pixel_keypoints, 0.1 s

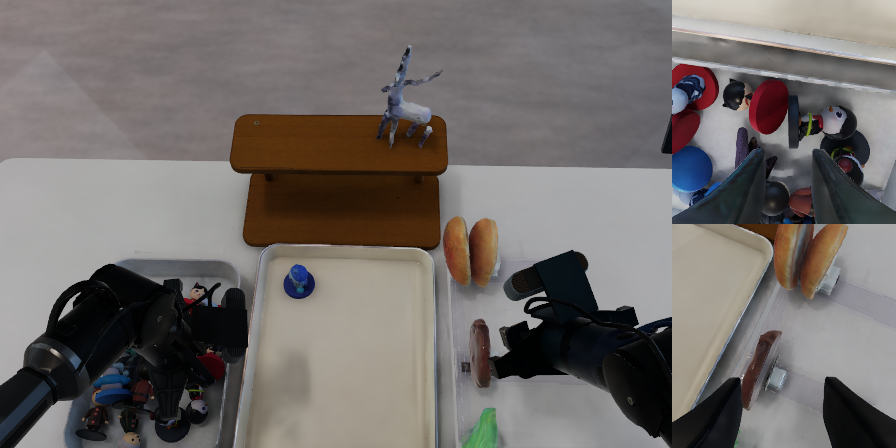R 210 114 721, -17 0 99, 93 -32 16, 42. L -175 165 795, 5 43 90, 8 90 -43, 24. Camera 866, -4 -53 -85

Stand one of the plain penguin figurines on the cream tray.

R753687500669670501716643500 L325680522353740521353692518
